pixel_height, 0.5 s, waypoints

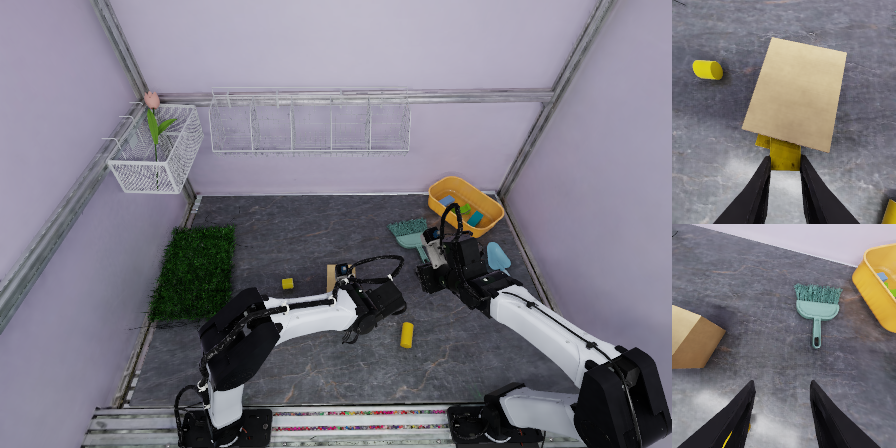R 235 740 464, -24 72 65, 94 0 35, 54. L 22 805 390, -16 81 56, 97 2 25, 28. Camera 878, 0 77 64, 100 0 0

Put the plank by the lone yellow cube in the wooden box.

R426269139500500500501 L344306073501501501490
